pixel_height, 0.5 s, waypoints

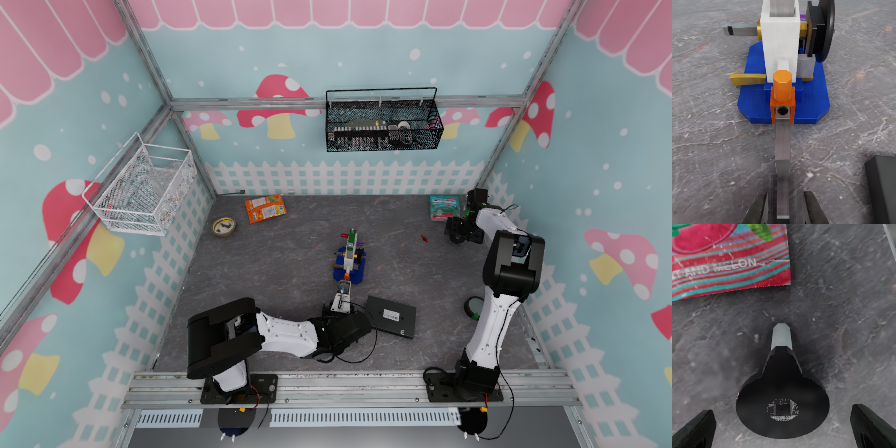R 468 835 622, 13 92 36, 94 0 -34, 84. L 25 815 353, 16 50 85, 98 0 -18, 22. Camera 876, 0 78 63, 100 0 0

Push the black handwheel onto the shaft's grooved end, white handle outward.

R458236033501500500501 L343300061500500500499
